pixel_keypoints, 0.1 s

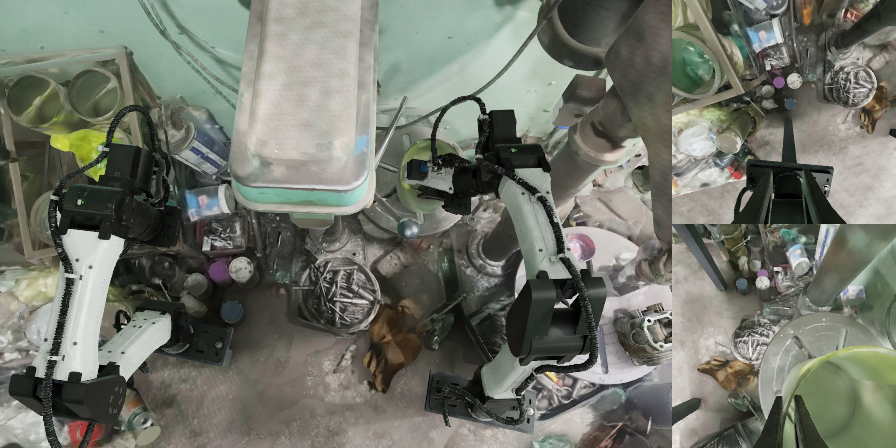R 168 -60 963, -61 13 78, 9 -97 23, 9. L -307 10 899, 1 13 99, 99 11 -2, 23. Camera 1041, 0 -34 -94

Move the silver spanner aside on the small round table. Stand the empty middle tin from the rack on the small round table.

R635432503582459500583445498 L304492499346506499319502500
